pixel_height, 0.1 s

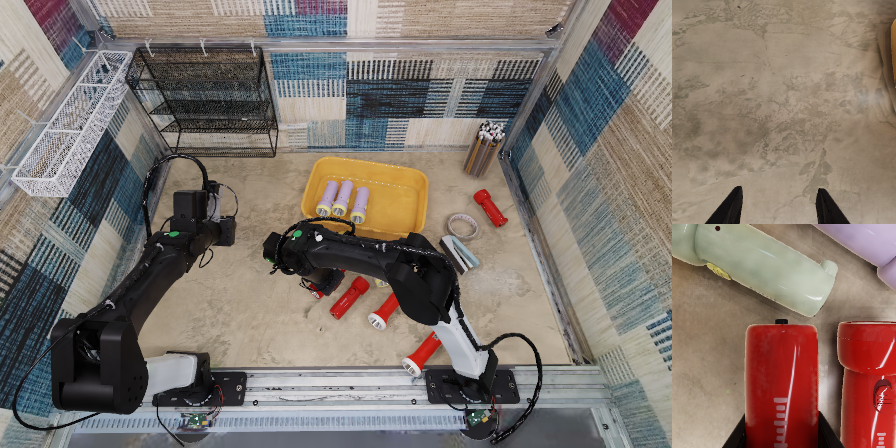R -21 838 406, 25 93 27, 73 0 -68, 35. L -285 752 511, 6 71 70, 100 0 -8, 47. Camera 892, -1 83 56, 100 1 0

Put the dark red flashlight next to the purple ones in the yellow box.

R337256124500489498465 L224225141500500500499
